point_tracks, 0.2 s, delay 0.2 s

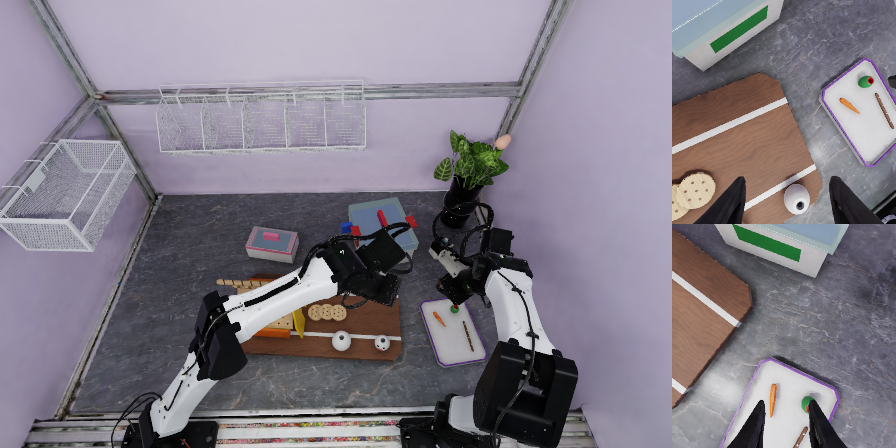R 272 153 860, -25 24 94, 83 -45 34, 31. L 112 160 825, 38 33 86, 86 20 -46, 58. Camera 881, -1 -64 -77
0: (475.1, 280.7, 0.747)
1: (437.3, 290.2, 0.851)
2: (451.9, 279.9, 0.868)
10: (367.3, 281.0, 0.722)
11: (397.9, 295.2, 0.807)
12: (367.9, 285.7, 0.843)

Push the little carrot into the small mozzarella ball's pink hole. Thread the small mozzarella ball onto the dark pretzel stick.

0: (474.5, 298.2, 0.746)
1: (440.5, 310.6, 0.848)
2: (456.4, 301.2, 0.864)
10: (370.8, 304.5, 0.692)
11: (396.3, 316.3, 0.786)
12: (362.9, 310.0, 0.811)
